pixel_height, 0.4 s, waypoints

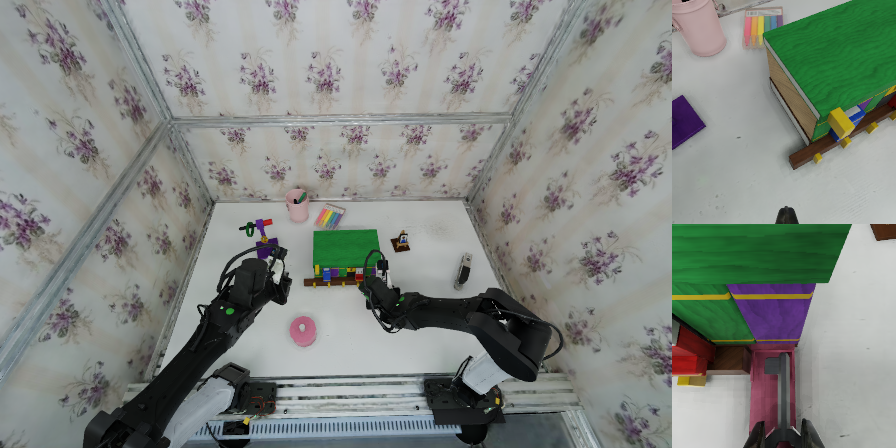R 142 839 417, -2 72 69, 100 0 2, 24. L -143 706 394, 33 59 73, 91 0 -41, 0. Camera 884, 0 77 64, 100 0 0

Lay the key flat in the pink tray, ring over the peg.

R377289046500499501476 L286276178500500500500
